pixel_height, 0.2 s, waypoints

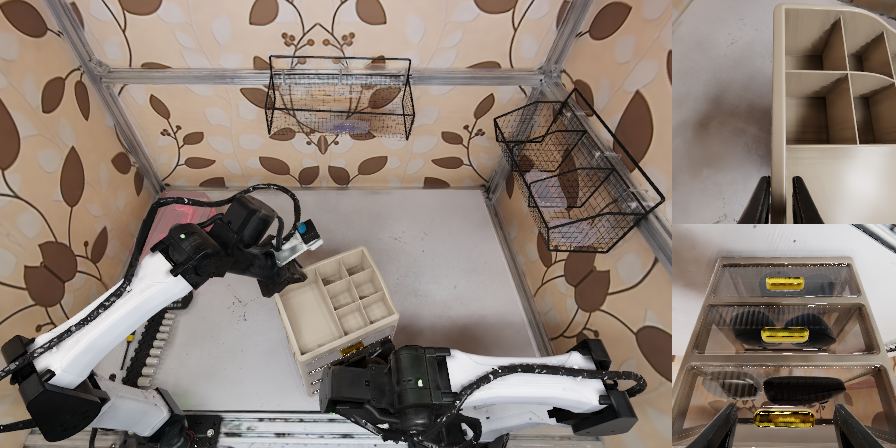R 32 673 221, -25 79 56, -92 -1 -39, 70. L -79 605 365, 58 78 25, 41 -1 -91, 17. Camera 883, -1 78 63, 100 1 0

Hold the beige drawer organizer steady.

L299273279500500500489
